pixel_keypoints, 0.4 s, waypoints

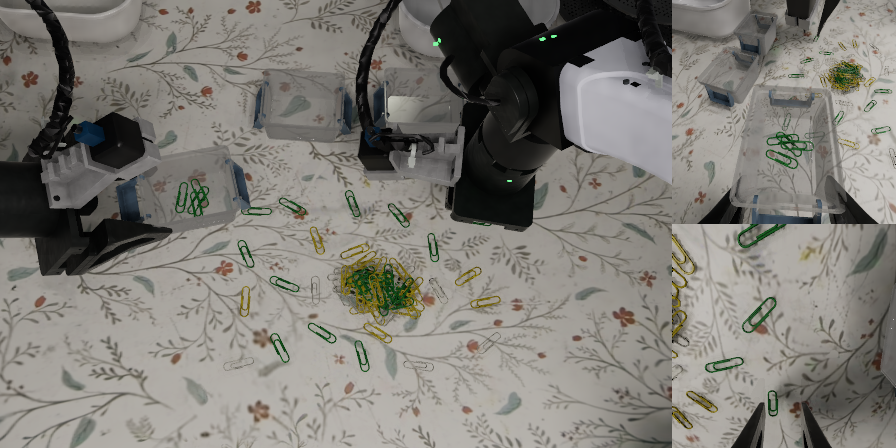R 123 -22 738, -10 31 95, 14 -94 32, 25. L -157 -18 669, 75 0 66, 28 91 -31, 56. Camera 704, 5 -36 -93

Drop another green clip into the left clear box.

R673408524640526516644454520 L166478500317513510308459492
